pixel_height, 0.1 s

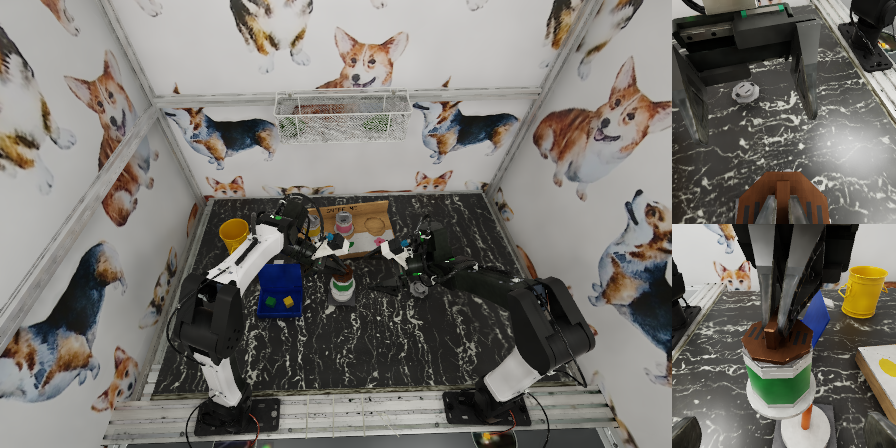R 83 706 421, -98 21 -5, -5 -1 100, 90. L 5 686 415, 84 52 -17, -20 1 -98, 8. Camera 878, -1 77 64, 100 1 0

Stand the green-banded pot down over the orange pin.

R364270172502503502501 L342270189499500501492
